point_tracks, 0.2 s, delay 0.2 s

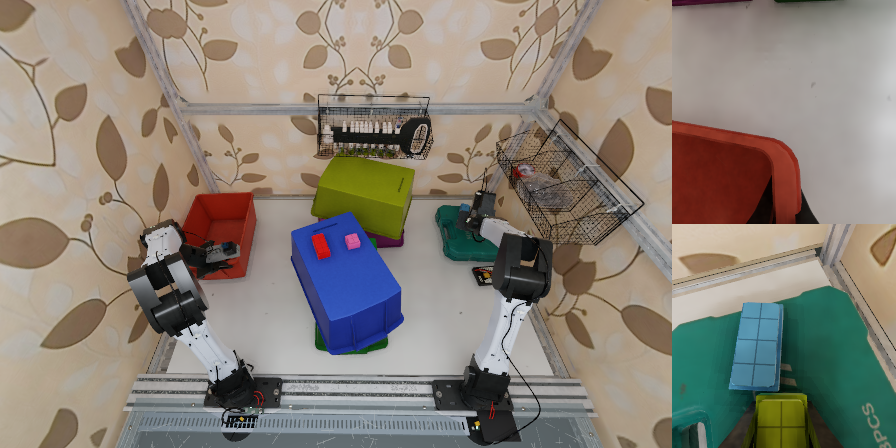R 497 -9 1071, 24 -5 97, 94 25 -22, 31. L -338 129 898, 54 31 78, 19 86 -48, 9. Camera 888, -1 -65 -76
0: (475.5, 223.0, 0.954)
1: (460.9, 219.9, 1.076)
2: (475.0, 223.2, 1.065)
10: (193.6, 256.5, 0.804)
11: (229.1, 269.2, 0.891)
12: (229.0, 260.6, 0.905)

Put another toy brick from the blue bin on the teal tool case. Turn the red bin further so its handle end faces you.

0: (475.5, 223.0, 0.954)
1: (465.1, 220.9, 1.073)
2: (470.7, 222.2, 1.069)
10: (194.8, 258.4, 0.803)
11: (230.9, 271.0, 0.887)
12: (230.8, 265.3, 0.898)
